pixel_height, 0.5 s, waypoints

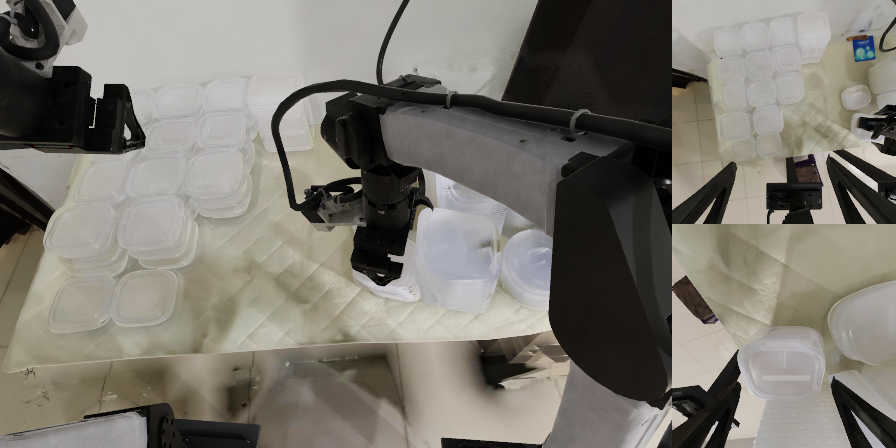R 51 506 287, 6 100 -3, 27 2 96, 91. L -266 281 301, 2 88 47, 100 1 -6, 92. Camera 597, -4 83 55, 100 5 0

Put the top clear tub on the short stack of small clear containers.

R388231142504500502501 L091137316
